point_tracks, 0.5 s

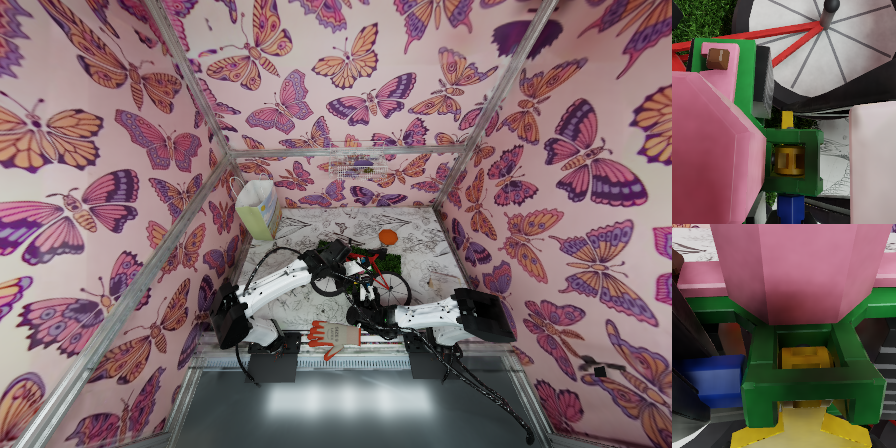R 104 254 781, -14 -47 87, 99 -13 9, 56. L 68 215 738, 58 44 68, 20 74 -64, 10. Camera 883, -2 -64 -77
0: (369.6, 310.4, 0.677)
1: (352.1, 286.6, 0.778)
2: (369.9, 283.7, 0.784)
10: (335.4, 270.6, 0.656)
11: (354.3, 282.3, 0.728)
12: (352.3, 275.2, 0.747)

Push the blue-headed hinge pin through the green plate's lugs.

0: (369.7, 310.4, 0.677)
1: (356.8, 286.0, 0.780)
2: (364.9, 284.6, 0.783)
10: (336.2, 268.8, 0.657)
11: (355.3, 280.1, 0.730)
12: (354.1, 275.3, 0.743)
